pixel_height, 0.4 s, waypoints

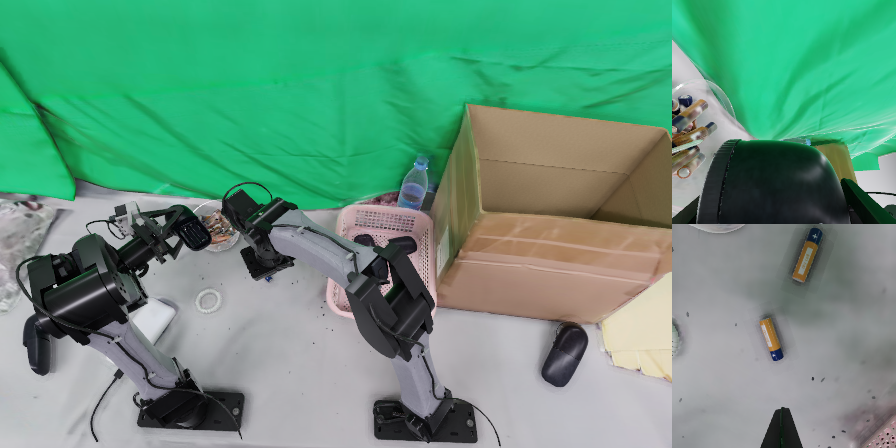R -125 778 399, -12 97 20, 87 0 50, 0. L -326 732 484, 65 2 76, 11 -99 -6, 77. Camera 877, 2 84 55, 100 -2 0

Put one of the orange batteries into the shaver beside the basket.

R267268060510465505500 L181221145500501501459
